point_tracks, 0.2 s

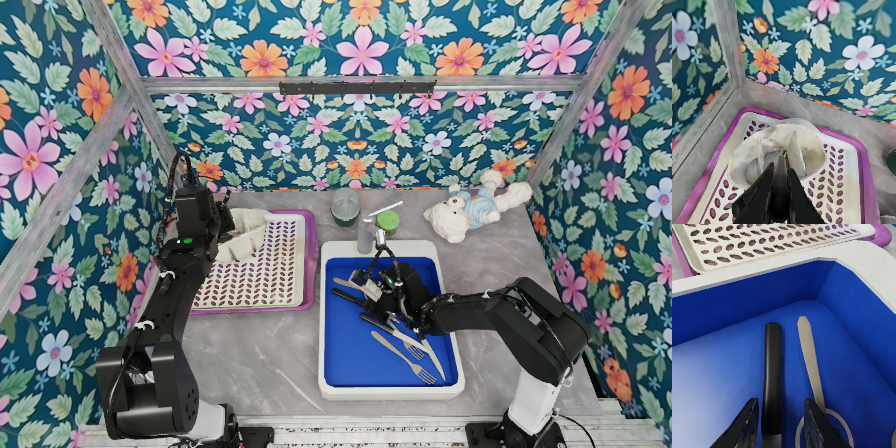R 67 193 941, -65 4 76, 48 -75 45, 33. L -296 -31 855, -19 -34 92, 95 -31 8, 10. Camera 892, -1 -63 -78
0: (396.6, 302.8, 0.850)
1: (356.7, 305.8, 0.929)
2: (365.7, 288.7, 0.953)
10: (205.1, 228.9, 0.745)
11: (218.7, 209.1, 0.856)
12: (206.4, 213.1, 0.854)

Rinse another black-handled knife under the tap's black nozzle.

0: (397.8, 306.3, 0.855)
1: (357.9, 310.1, 0.933)
2: (366.5, 292.8, 0.958)
10: (208.5, 233.3, 0.765)
11: (220.8, 215.3, 0.878)
12: (212.9, 217.8, 0.877)
